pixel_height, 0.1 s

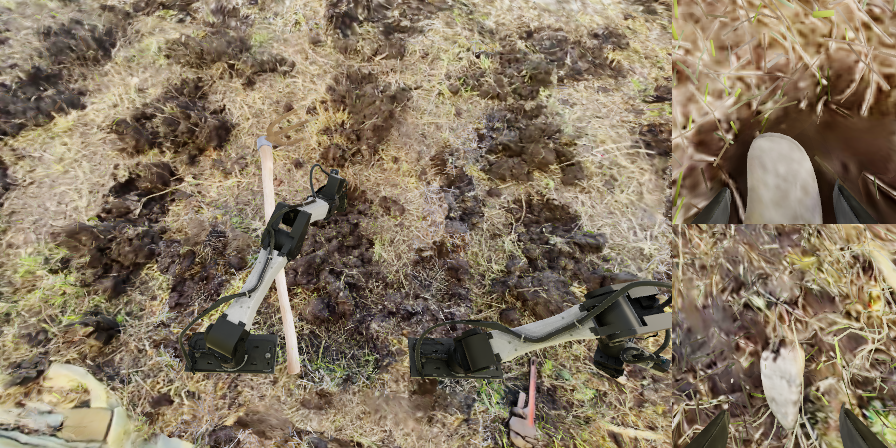R 768 1095 166, 51 78 -38, -59 -1 -81, 67. L -23 1172 765, 9 77 63, 99 0 -14, 62. Camera 1170, -1 87 49, 100 1 0

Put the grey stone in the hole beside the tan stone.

R617364075500500500499 L333200000499500500501
